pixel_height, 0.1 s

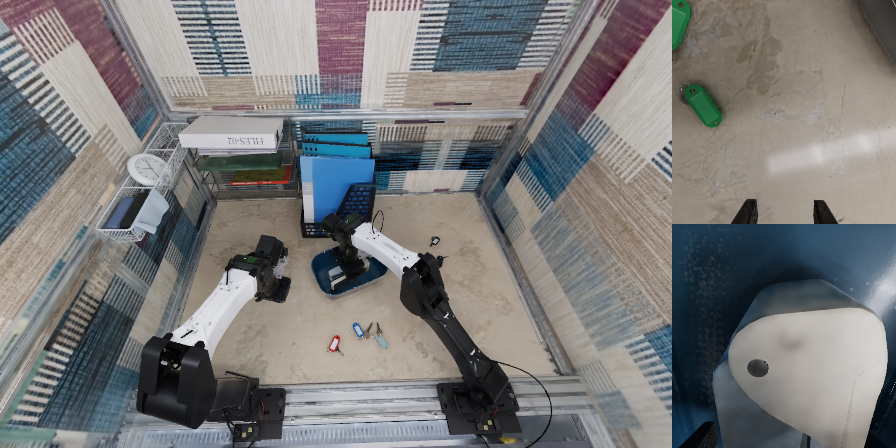R 34 863 479, -1 100 0, 48 0 -88, 75. L -178 782 360, 6 97 23, 97 0 -22, 35. Camera 892, -1 78 62, 100 1 0

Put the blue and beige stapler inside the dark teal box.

R348271027499500499501 L278293110500500500501
